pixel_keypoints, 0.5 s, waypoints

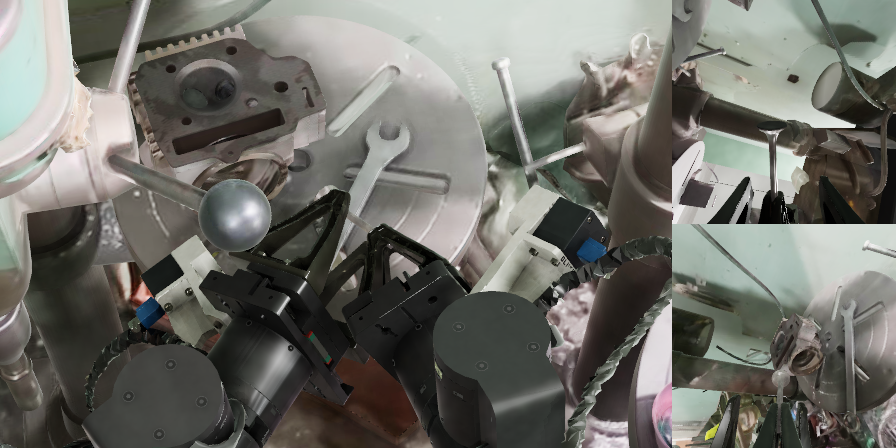R 30 13 874, -32 -65 69, 48 51 71, 4. L 8 6 880, 53 -76 38, -39 -61 -69, 49. Camera 1386, -1 -52 -86

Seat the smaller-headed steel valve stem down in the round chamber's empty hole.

R624745500542520502557544498 L414729510499446512540557514
